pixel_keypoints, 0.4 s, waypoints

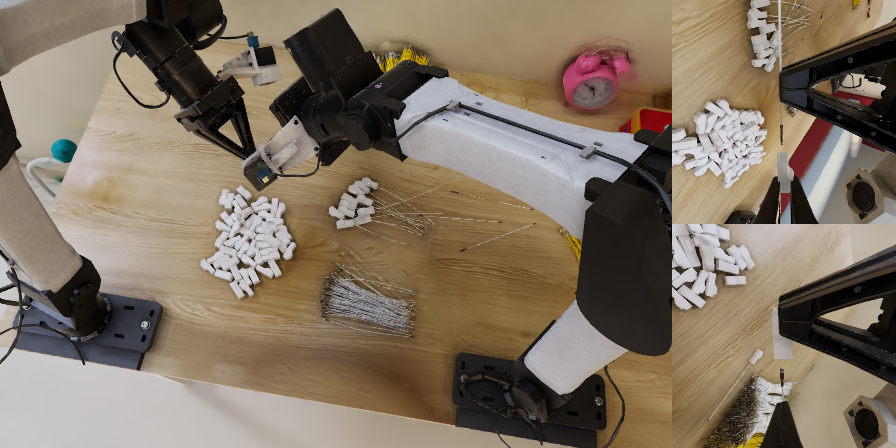R -63 -135 664, -49 -9 87, -57 -71 -40, 0. L -120 -97 646, 56 72 41, 51 9 -85, 9. Camera 704, 0 -41 -91

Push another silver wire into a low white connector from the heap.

R494344499455363497448350500 L348278500413391506408392495
